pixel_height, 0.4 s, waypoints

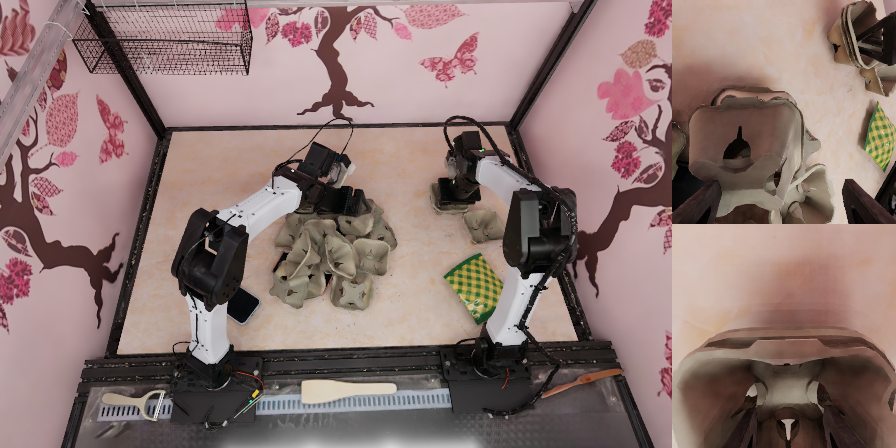R 321 870 564, 0 97 23, 100 0 4, 43. L 47 803 495, 63 76 17, 75 -54 -38, 80. Camera 917, 0 87 49, 100 0 0

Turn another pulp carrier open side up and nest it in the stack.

R450200047500500500499 L344208105500496506512
